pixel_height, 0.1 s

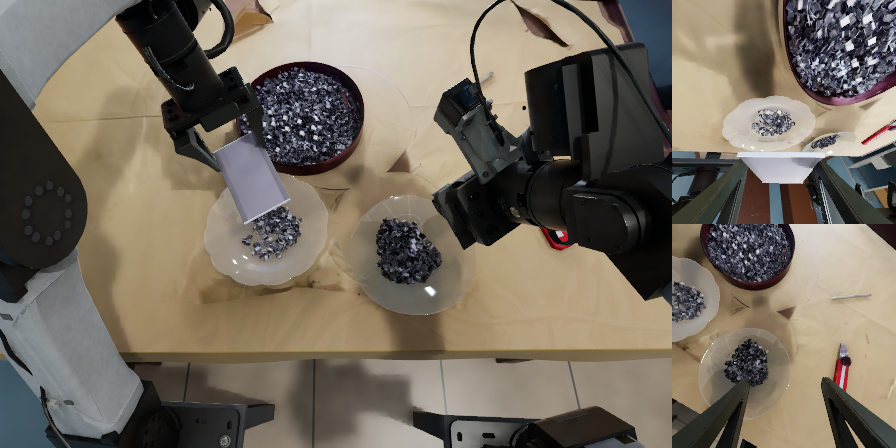R 146 401 221, -20 83 51, 83 -14 54, 75. L -138 429 294, 28 93 -24, 89 -15 44, 66. Camera 549, -2 92 40, 100 2 0

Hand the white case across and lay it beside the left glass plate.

R492198127497502502497 L210162104496520507494
